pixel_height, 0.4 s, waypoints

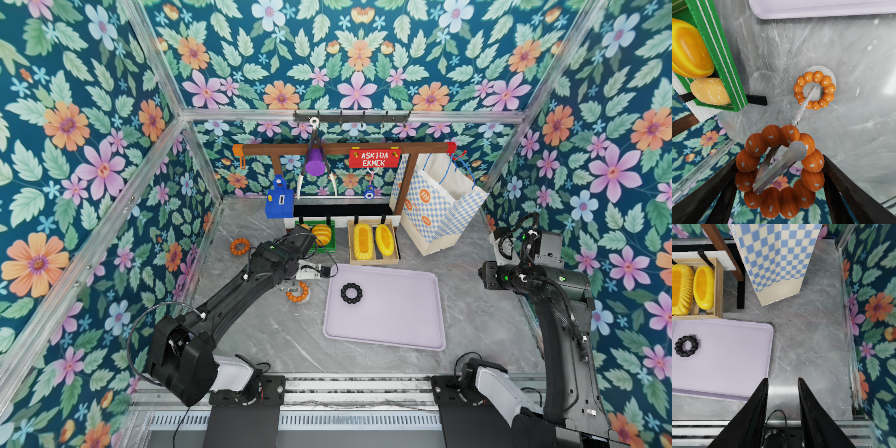R 406 645 358, -1 83 56, 100 1 0, 33. L -135 735 411, -13 89 43, -7 42 -90, 75. Camera 901, 1 78 63, 100 -1 0

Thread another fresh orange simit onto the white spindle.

R488273256500500500499 L293270168495505484496
